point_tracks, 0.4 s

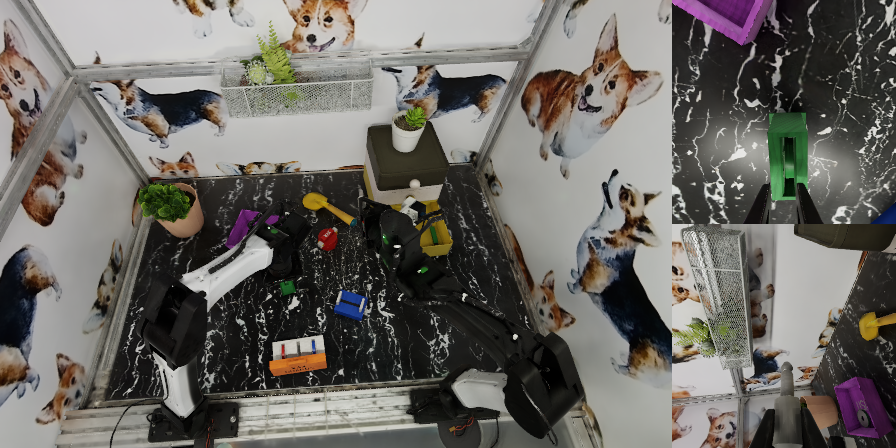R 64 -45 832, -34 -65 68, 14 68 72, 17. L -143 140 966, -7 41 91, 95 -24 18, 18. Camera 954, -1 -56 -83
0: (386.5, 239.9, 0.750)
1: (363.2, 198.8, 0.819)
2: (364.5, 210.4, 0.845)
10: (279.4, 262.2, 0.856)
11: (289.6, 274.4, 0.969)
12: (275.8, 278.2, 0.962)

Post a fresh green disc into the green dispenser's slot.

0: (398.6, 233.0, 0.725)
1: (374.3, 192.1, 0.795)
2: (374.8, 199.4, 0.812)
10: (279.4, 253.5, 0.849)
11: (292.8, 276.0, 0.950)
12: (272.8, 271.9, 0.952)
